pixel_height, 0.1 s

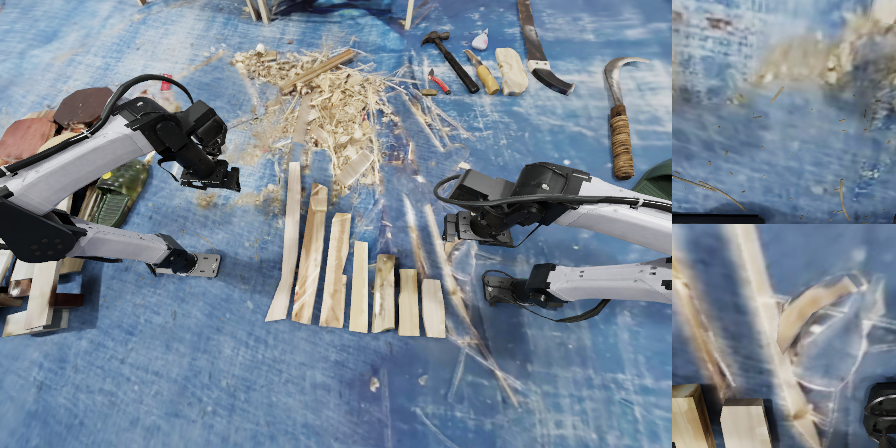R 296 576 158, 3 100 -2, 99 -3 -10, 91. L -342 565 308, -2 100 -1, 100 2 -8, 90. Camera 716, -4 94 33, 100 4 0

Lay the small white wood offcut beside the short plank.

R466233149501498502501 L221188151500500500501
